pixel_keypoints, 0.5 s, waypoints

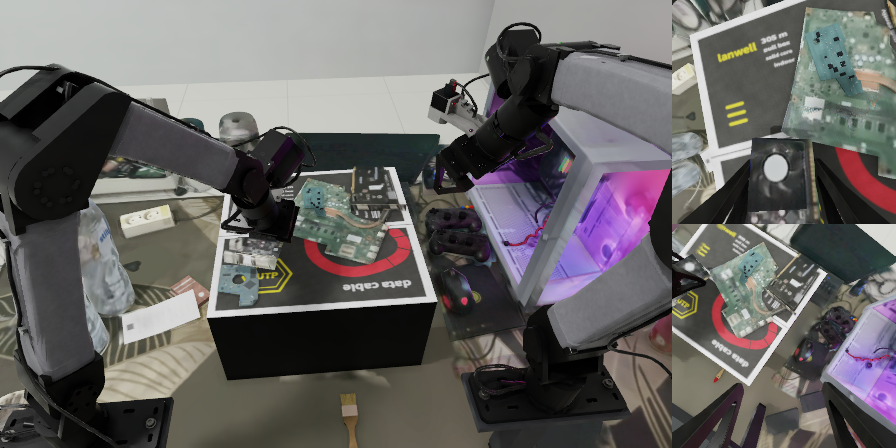R 196 -79 720, -30 40 87, 77 -44 47, 84. L -124 9 832, 1 30 96, 98 18 -6, 62. Camera 820, 0 -73 -68

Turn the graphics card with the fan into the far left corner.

R667364500600446502639411498 L407435545454485513427461545
